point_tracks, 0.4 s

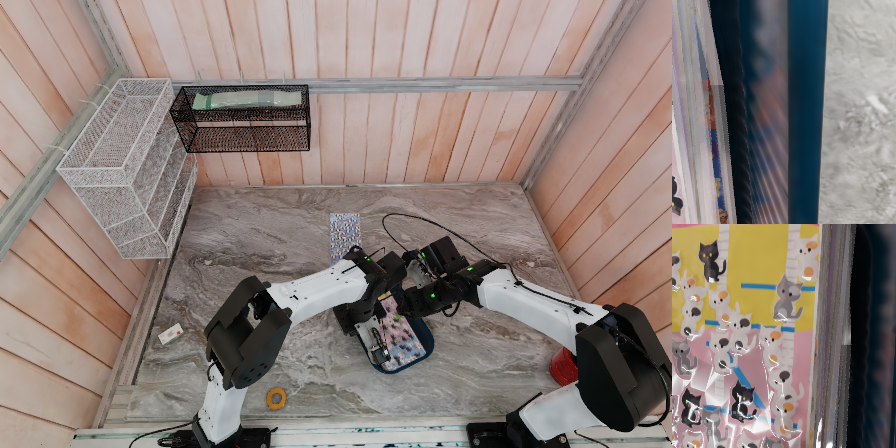R 165 200 851, -46 43 78, 84 -9 54, 30. L 50 243 840, -1 63 78, -90 32 -28, 27. Camera 874, -1 -63 -78
0: (440.1, 293.8, 0.758)
1: (397.8, 310.4, 0.838)
2: (413.1, 305.8, 0.865)
10: (360.6, 304.4, 0.747)
11: (348.4, 331.9, 0.834)
12: (366.0, 323.8, 0.846)

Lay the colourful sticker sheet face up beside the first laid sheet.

0: (438.4, 298.0, 0.765)
1: (397.9, 313.6, 0.848)
2: (413.9, 309.1, 0.874)
10: (360.6, 304.3, 0.747)
11: (348.5, 331.8, 0.834)
12: (366.0, 323.9, 0.846)
